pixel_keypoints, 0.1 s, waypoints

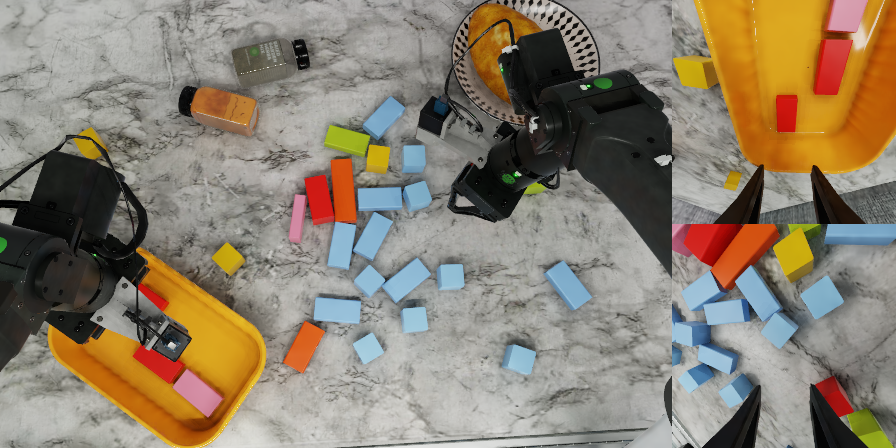R 160 -39 711, -33 26 91, 56 -72 41, 41. L -252 75 645, -9 18 98, -56 81 -20, 41. Camera 749, 0 -25 -97

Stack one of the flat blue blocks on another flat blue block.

R653400473587460488623435479 L243584501262634500298563502
